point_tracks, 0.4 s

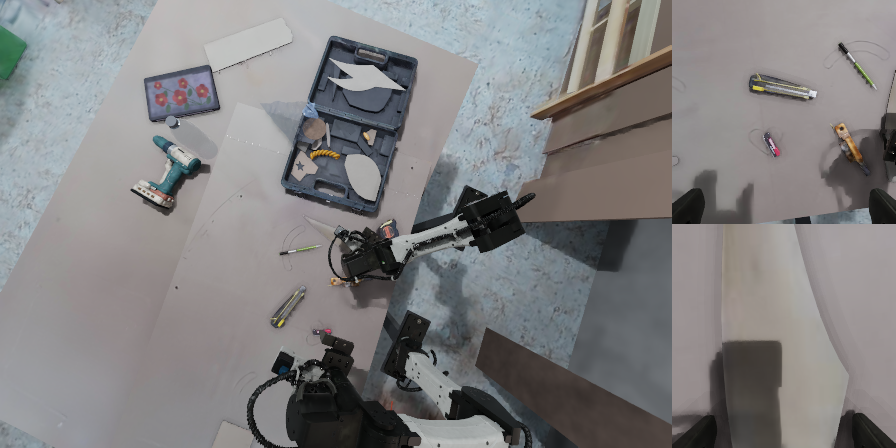R 69 74 919, -27 -9 96, 56 -82 9, 80. L -48 280 598, -42 -13 90, 45 -89 9, 94. Camera 938, 0 -9 -100
0: (371.1, 253.2, 0.804)
1: (348.4, 259.1, 0.914)
2: (365.3, 233.9, 0.923)
10: (337.3, 392.6, 0.490)
11: (325.5, 330.5, 0.603)
12: (301.1, 380.0, 0.593)

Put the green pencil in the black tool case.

0: (366.4, 251.4, 0.735)
1: (343.0, 261.1, 0.844)
2: (357.8, 231.8, 0.855)
10: (337.4, 392.7, 0.490)
11: (325.6, 330.5, 0.603)
12: (301.1, 380.0, 0.593)
